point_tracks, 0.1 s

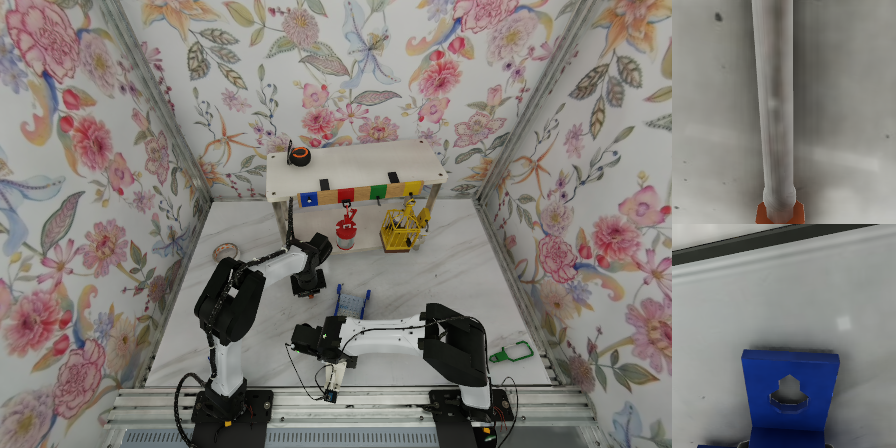R 13 366 809, 9 47 88, -98 -13 17, 28. L -82 225 928, 3 61 79, 97 -20 12, 16. Camera 878, -1 -64 -77
0: (337.0, 350.3, 0.704)
1: (349.2, 355.6, 0.805)
2: (332.4, 352.0, 0.813)
10: (306.5, 276.1, 0.833)
11: (316.0, 292.3, 0.930)
12: (305.2, 294.9, 0.926)

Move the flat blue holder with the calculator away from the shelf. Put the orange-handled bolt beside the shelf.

0: (337.2, 350.6, 0.705)
1: (344.4, 355.2, 0.809)
2: (337.5, 353.7, 0.812)
10: (306.5, 277.4, 0.837)
11: (313.0, 294.2, 0.932)
12: (307.0, 295.6, 0.930)
